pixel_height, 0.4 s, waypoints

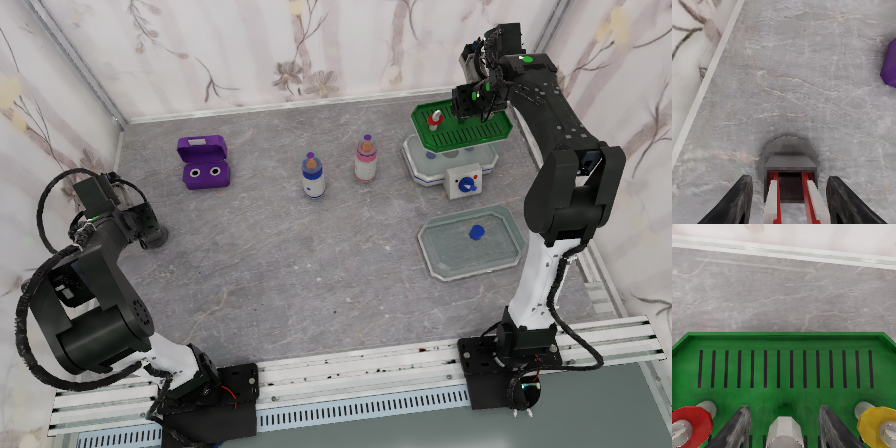R 279 689 659, -13 86 50, 97 1 23, 48. L -467 794 426, -24 82 52, 91 1 41, 50. Camera 872, -2 89 47, 100 2 0

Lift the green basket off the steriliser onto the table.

R467106192502501499499 L140222078500500500501
